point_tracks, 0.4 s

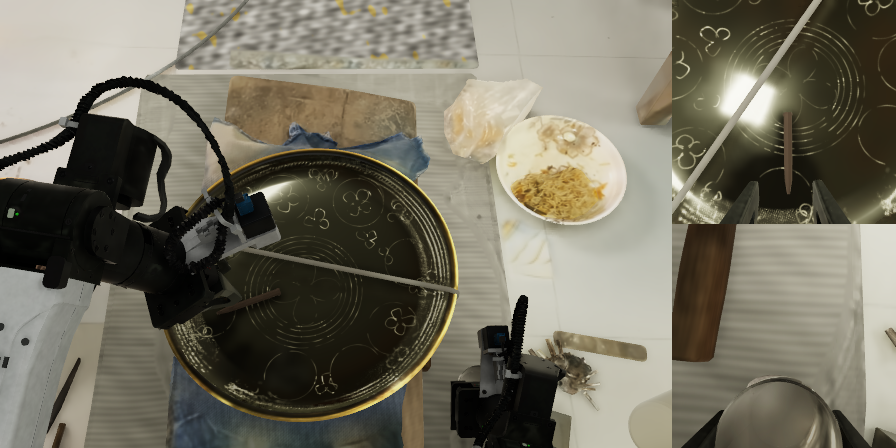R 208 238 868, -2 -10 99, 100 -2 2, 63. L -117 62 633, 47 27 84, 37 81 -47, 34. Camera 942, 0 -46 -89
0: (504.7, 424.3, 0.749)
1: (451.3, 389.0, 0.868)
2: (508.5, 387.7, 0.869)
10: (140.3, 257.4, 0.532)
11: (232.4, 305.0, 0.620)
12: (218.0, 261.6, 0.645)

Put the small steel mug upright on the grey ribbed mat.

0: (500.7, 429.6, 0.764)
1: (464.2, 393.1, 0.884)
2: (493.0, 393.1, 0.884)
10: (140.4, 258.6, 0.531)
11: (233.0, 306.9, 0.619)
12: (219.1, 263.8, 0.644)
